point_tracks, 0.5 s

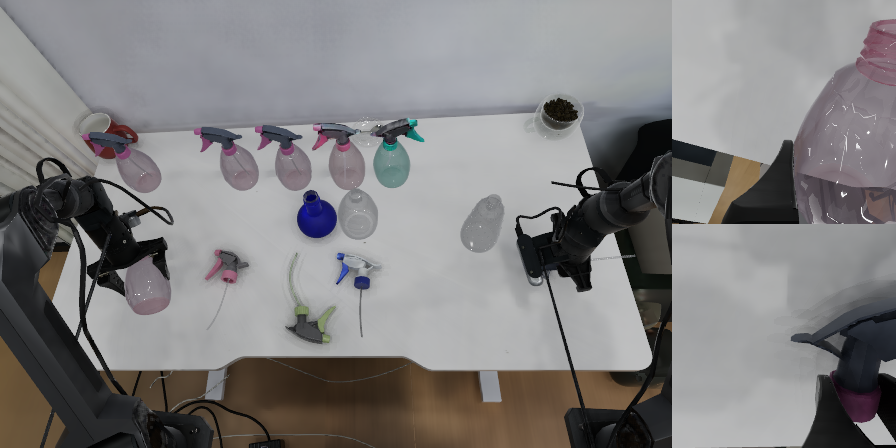R 434 74 827, 27 37 89, -13 -90 41, 29. L -379 113 859, 19 72 67, 92 -37 15, 76. Camera 850, -10 -46 -88
0: (575.7, 241.9, 0.720)
1: (566.2, 274.6, 0.817)
2: (557.5, 250.6, 0.837)
10: (113.9, 239.1, 0.778)
11: (169.2, 271.4, 0.866)
12: (122.3, 290.3, 0.852)

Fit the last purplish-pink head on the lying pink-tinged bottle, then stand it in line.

0: (577.5, 242.1, 0.713)
1: (566.0, 268.7, 0.814)
2: (562.3, 258.9, 0.823)
10: (115.1, 215.1, 0.724)
11: (157.0, 246.7, 0.829)
12: (127.4, 256.3, 0.817)
